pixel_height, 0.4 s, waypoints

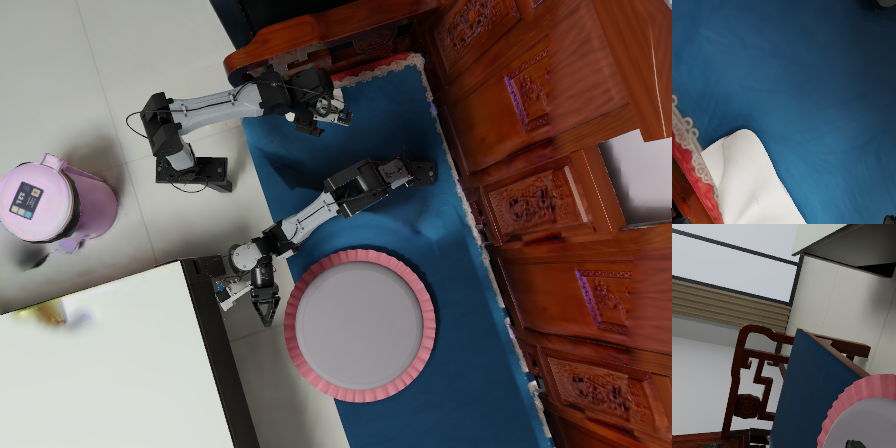R -176 1104 -192, 8 9 -99, -27 96 7, 54. L -32 1153 337, 44 90 5, -29 20 -94, 82. Camera 1319, 0 100 4, 100 0 0

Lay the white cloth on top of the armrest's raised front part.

R266320215500500500501 L317099168496455522501
